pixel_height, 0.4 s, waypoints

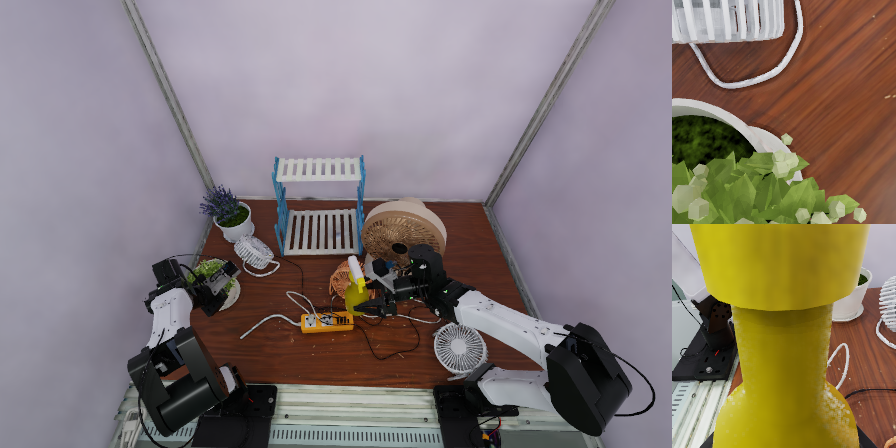R 45 664 324, -97 24 -7, -4 11 99, 57. L -336 778 401, 25 79 55, 71 23 -66, 5. Camera 883, -1 76 65, 100 1 0

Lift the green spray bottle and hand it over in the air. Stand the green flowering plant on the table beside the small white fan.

R353290241511497507460 L226291108503500499531
